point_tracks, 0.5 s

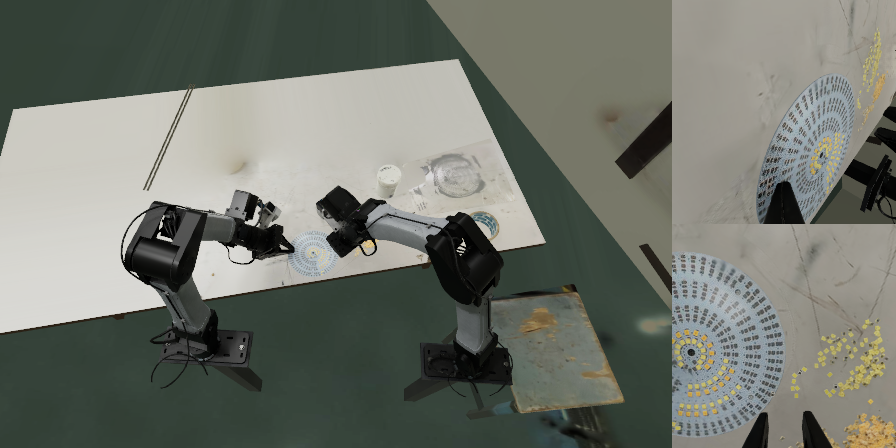R 17 50 1069, -19 26 95, 76 -57 31, 24. L -123 69 1084, 70 28 65, 71 -35 -61, 0. Camera 1000, 2 -48 -88
0: (352.7, 232.2, 0.956)
1: (336.1, 247.6, 1.063)
2: (348.5, 238.0, 1.076)
10: (253.5, 237.8, 1.006)
11: (292.9, 248.1, 1.078)
12: (288.2, 250.4, 1.090)

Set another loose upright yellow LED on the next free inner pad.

0: (356.2, 231.5, 0.962)
1: (336.6, 245.5, 1.067)
2: (348.6, 235.4, 1.082)
10: (253.5, 237.9, 1.006)
11: (292.9, 248.1, 1.078)
12: (288.2, 250.4, 1.090)
